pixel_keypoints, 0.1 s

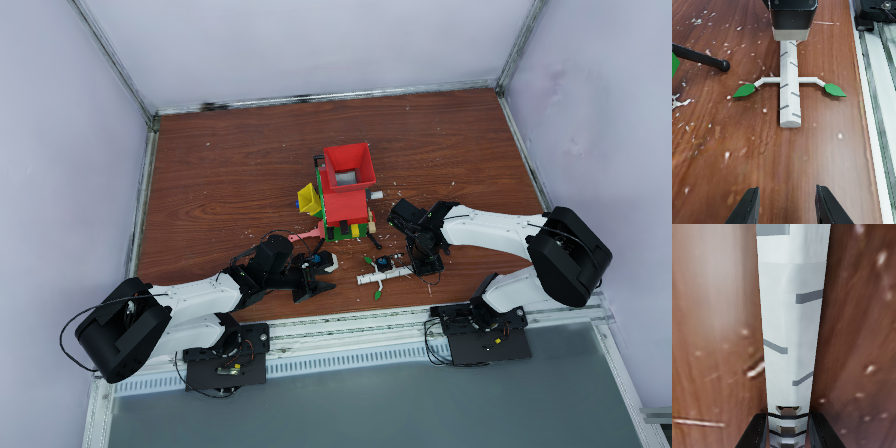R 213 107 975, 6 45 89, -20 -87 45, 23. L -18 134 931, 82 11 57, 20 87 -45, 31. Camera 936, -2 -46 -89

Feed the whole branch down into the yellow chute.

R590535501586572503582553499 L449580500495599498491565502
